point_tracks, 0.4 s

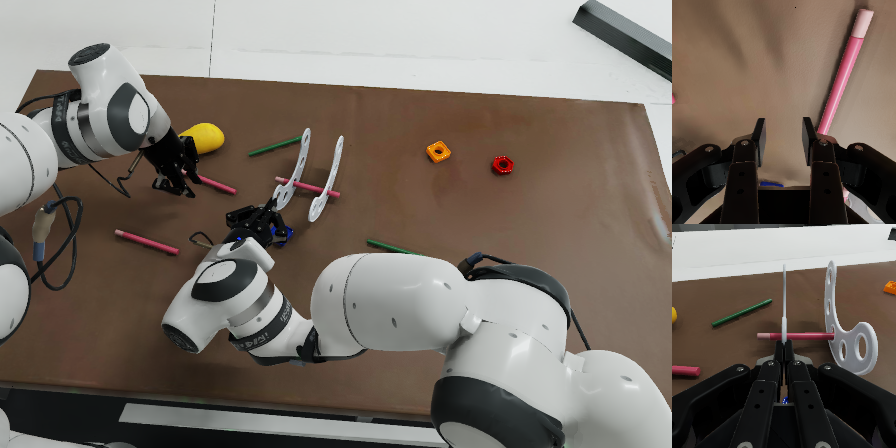R -130 -39 976, 31 -63 71, 95 29 -15, 4. L -306 -79 1029, 23 54 81, 28 -83 48, 34. Camera 929, 1 -48 -87
0: (245.9, 243.9, 0.890)
1: (266.5, 203.1, 0.977)
2: (277.6, 206.4, 0.974)
10: (163.6, 149.2, 0.932)
11: (198.0, 176.9, 1.042)
12: (187.3, 196.9, 1.016)

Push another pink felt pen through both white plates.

0: (245.9, 243.9, 0.890)
1: (267.4, 203.4, 0.977)
2: (276.5, 206.1, 0.974)
10: (121.1, 167.8, 0.904)
11: (162.0, 194.0, 1.013)
12: (149.4, 215.0, 0.988)
